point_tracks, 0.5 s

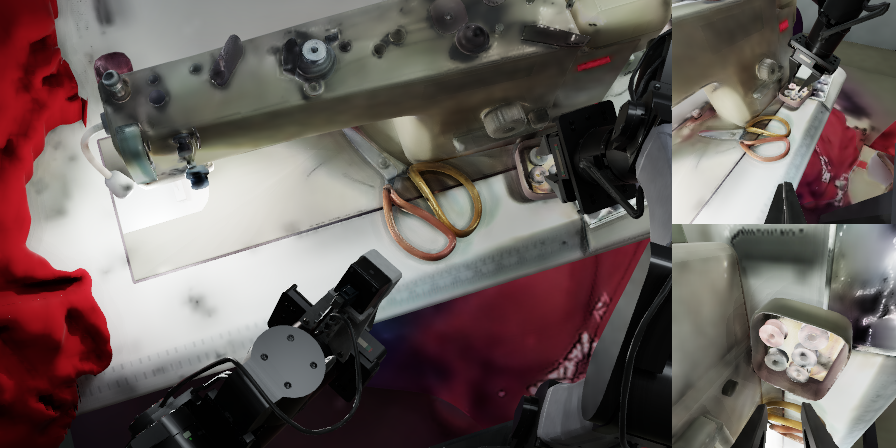R 234 -65 993, -30 0 96, 29 95 9, 26. L 38 63 844, 62 -51 59, 73 66 -19, 0. Camera 989, 0 -29 -96
0: (617.7, 155.3, 0.878)
1: (546.5, 142.8, 0.991)
2: (558.1, 183.9, 0.995)
10: (292.8, 371.6, 0.772)
11: (385.7, 299.5, 0.842)
12: (369.7, 284.9, 0.845)

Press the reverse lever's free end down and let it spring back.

0: (624.3, 182.0, 0.838)
1: (547.4, 145.8, 0.943)
2: (569.2, 179.4, 0.958)
10: (293.0, 371.3, 0.772)
11: (385.8, 299.2, 0.842)
12: (369.7, 284.6, 0.845)
